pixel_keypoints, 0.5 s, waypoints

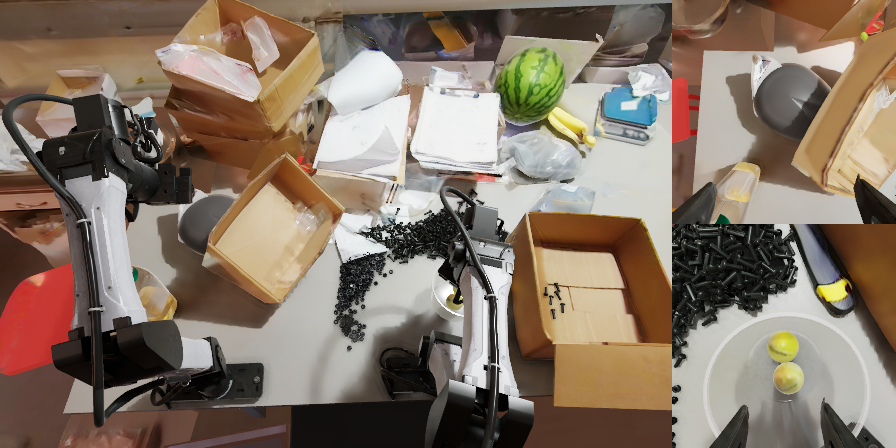R 274 122 811, 25 30 92, 75 55 -38, 47. L -318 -57 709, -2 9 100, 100 -5 3, 92. Camera 865, -2 -55 -83

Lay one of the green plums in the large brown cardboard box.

R631581617612581601638611603 L297435500
